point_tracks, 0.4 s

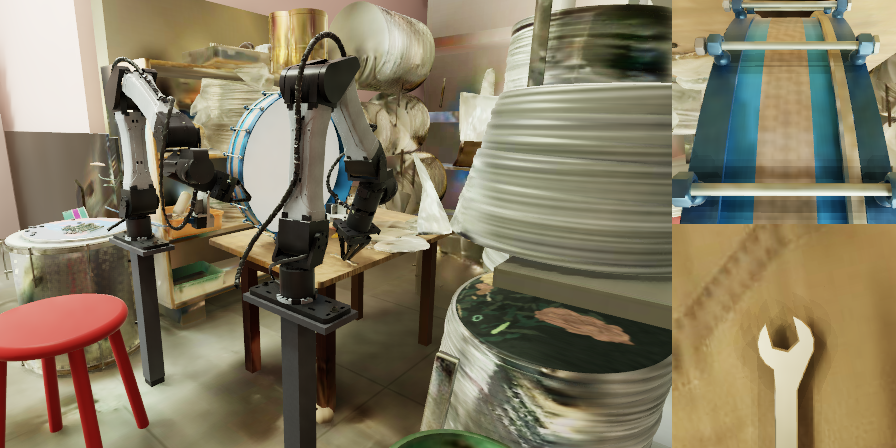R 27 76 1026, -27 82 50, 80 -10 60, 13. L -244 -74 1063, 62 30 73, -70 -22 68, 71. Camera 325, 0 -98 -22
0: (361.7, 213.9, 0.966)
1: (341.6, 256.2, 1.016)
2: (352.2, 254.2, 1.036)
10: (198.0, 176.7, 0.976)
11: (229.3, 191.7, 1.094)
12: (248.8, 198.1, 1.032)

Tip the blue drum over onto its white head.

0: (366.3, 187.8, 0.964)
1: (351.3, 230.1, 1.027)
2: (358.6, 229.5, 1.035)
10: (198.1, 176.7, 0.976)
11: (233.6, 193.1, 1.080)
12: (244.3, 196.6, 1.046)
